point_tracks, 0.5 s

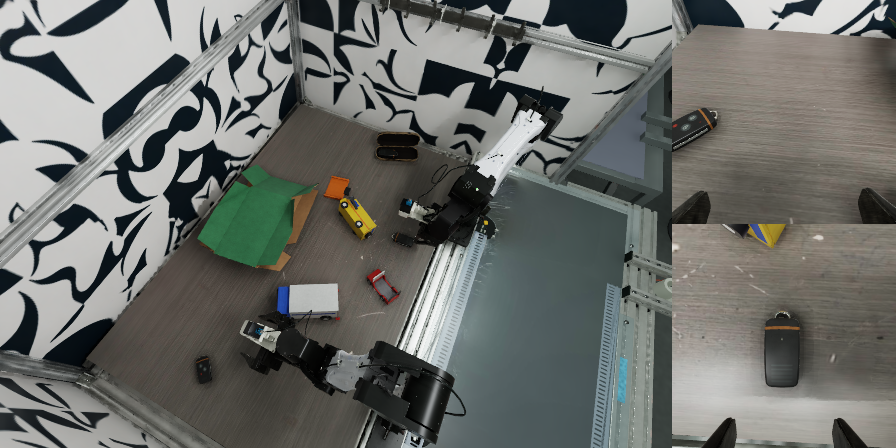R 246 25 986, -34 34 88, 39 -79 46, 58. L -203 279 838, -84 -9 54, 37 -82 44, 93. Camera 944, 0 -50 -87
0: (446.3, 218.0, 0.881)
1: (416.6, 243.5, 0.968)
2: (424.0, 222.1, 1.004)
10: (291.5, 350.5, 0.774)
11: (265.0, 315.2, 0.863)
12: (243.2, 358.8, 0.813)

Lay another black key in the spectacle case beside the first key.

0: (433.3, 222.1, 0.917)
1: (405.5, 246.1, 1.004)
2: (413.3, 225.4, 1.040)
